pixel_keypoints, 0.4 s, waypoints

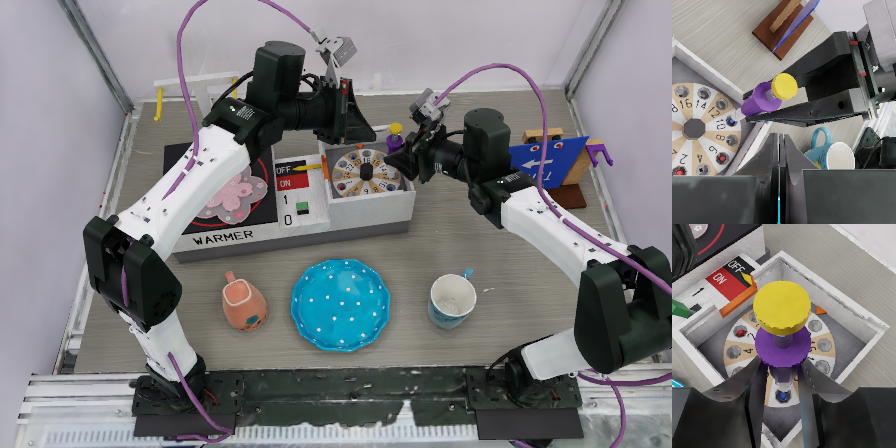R 108 -131 900, -76 -38 52, 61 -69 39, 20. L 54 -157 819, 85 -14 50, 52 33 -79, 0. Camera 938, -3 -51 -86

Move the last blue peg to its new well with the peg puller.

R616427501556401504562390496 L470362494537356492530352492
